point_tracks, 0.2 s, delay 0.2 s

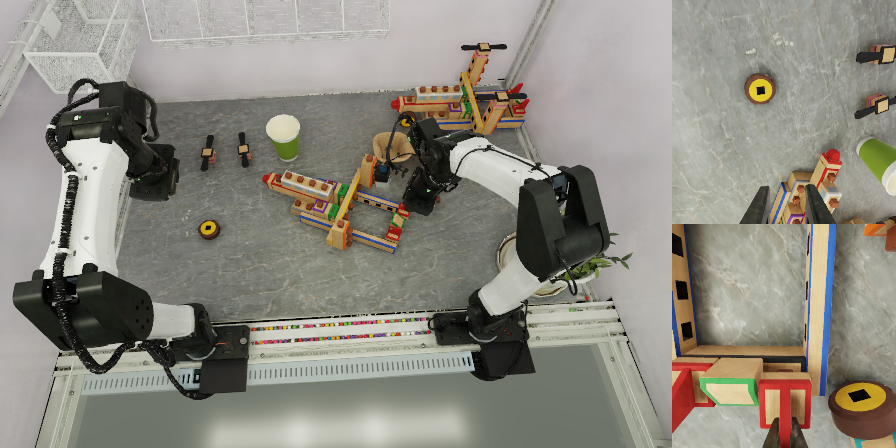R 176 -41 886, -20 40 89, 36 -82 45, 5. L -329 -76 737, -2 21 98, 4 -98 21, 21. Camera 844, -2 -47 -88
0: (430.5, 181.8, 0.779)
1: (407.7, 211.1, 0.881)
2: (410.6, 202.7, 0.892)
10: (142.6, 163.8, 0.620)
11: (173.2, 176.3, 0.742)
12: (170.5, 195.7, 0.733)

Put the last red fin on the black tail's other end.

0: (429.2, 181.2, 0.778)
1: (406.9, 208.9, 0.882)
2: (409.2, 202.2, 0.891)
10: (142.6, 163.8, 0.620)
11: (173.3, 176.1, 0.742)
12: (170.5, 196.0, 0.733)
